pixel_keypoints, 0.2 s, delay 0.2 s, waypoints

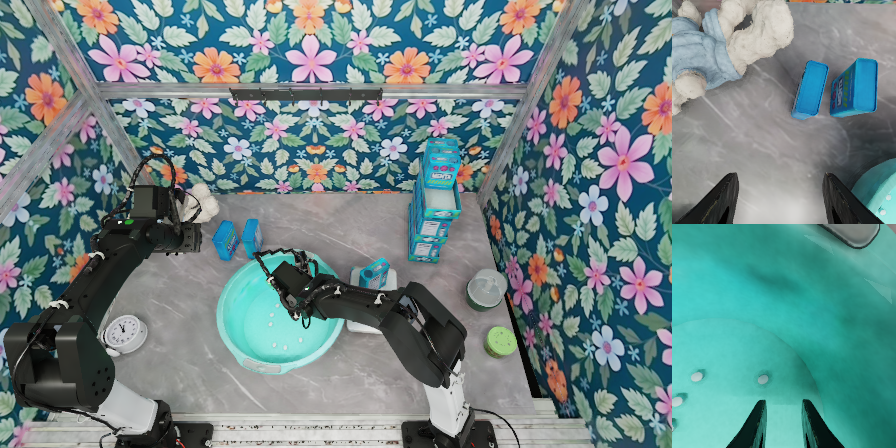R -72 188 927, -7 11 99, 98 -20 9, 26. L -373 37 881, -1 8 100, 100 -1 1, 61. Camera 905, 0 -63 -78

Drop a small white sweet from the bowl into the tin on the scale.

R471614526457612517476602525 L330520500368522500338522500
